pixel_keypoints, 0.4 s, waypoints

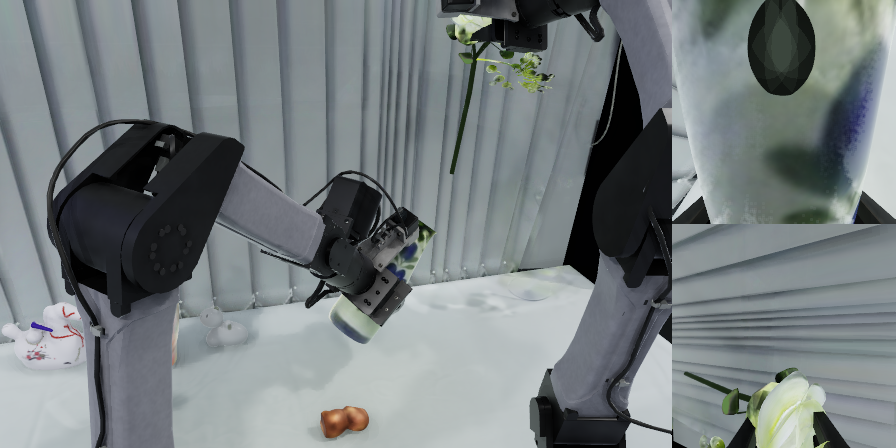R 182 -261 707, -48 -5 87, -3 -100 -7, 33. L 63 97 822, 39 30 87, 68 54 -49, 81. Camera 560, 0 -90 -43

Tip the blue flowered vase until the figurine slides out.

R714158500638214498638190502 L533552541581570549551543522
